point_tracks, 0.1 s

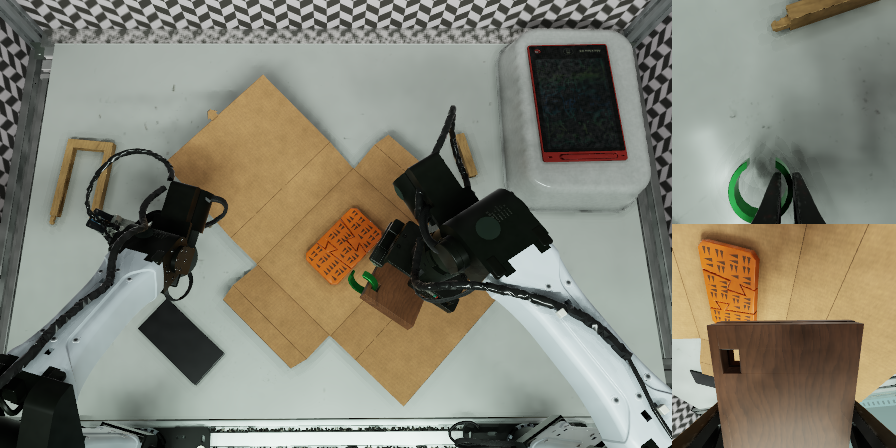R 96 74 692, -25 31 92, 83 56 4, 80. L -308 42 829, -48 0 88, 41 -88 23, 7. Camera 851, 1 -25 -97
0: (442.3, 254.6, 0.582)
1: (374.8, 256.3, 0.690)
2: (433.0, 296.0, 0.694)
10: (167.2, 252.3, 0.724)
11: (158.4, 241.5, 0.832)
12: (150.4, 256.0, 0.826)

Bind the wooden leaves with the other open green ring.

0: (443.7, 252.1, 0.586)
1: (377.0, 264.4, 0.689)
2: (430.1, 288.2, 0.699)
10: (162.6, 252.6, 0.689)
11: (157.9, 236.3, 0.798)
12: (151.1, 246.9, 0.795)
